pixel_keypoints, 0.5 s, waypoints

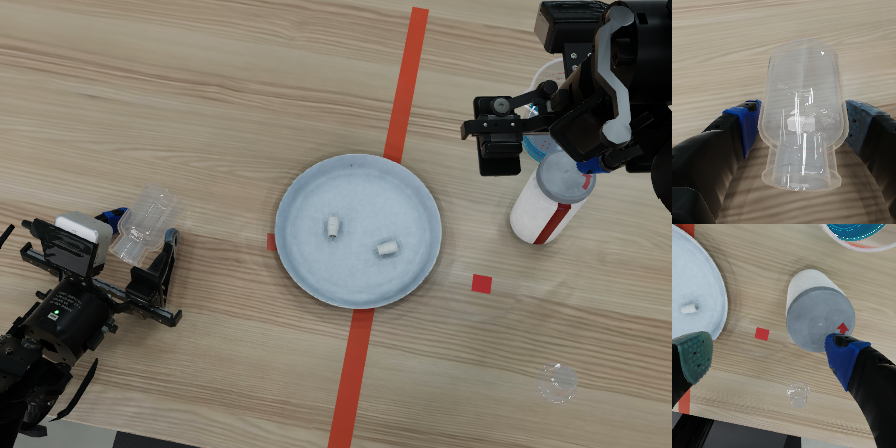R 171 -53 575, -5 23 97, 100 -3 6, 71. L -190 4 688, 39 -68 63, 91 38 -16, 47. Camera 656, 0 -39 -92

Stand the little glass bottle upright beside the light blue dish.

R692423522611469519657453521 L233612450335505474294477470
